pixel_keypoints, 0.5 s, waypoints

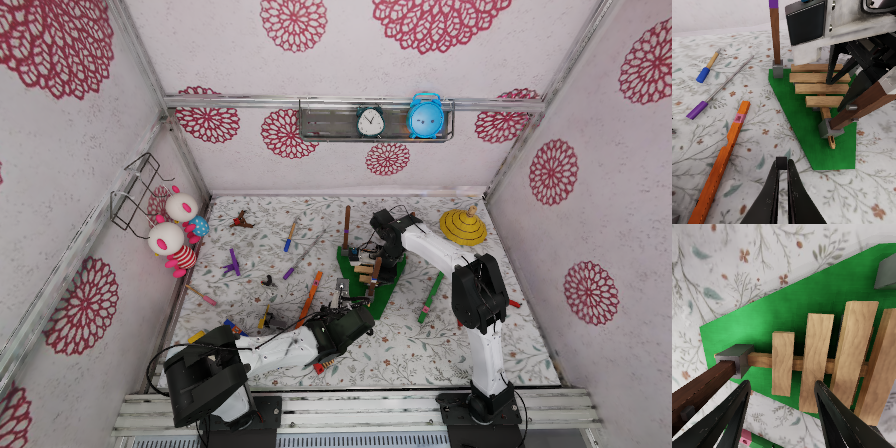R 130 165 953, -23 65 72, 10 -72 68, 66. L 15 228 859, 9 -24 97, 99 12 -6, 10. Camera 909, 2 -62 -79

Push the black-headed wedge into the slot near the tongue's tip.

R557535476540585482541546485 L501654500508619500502617499
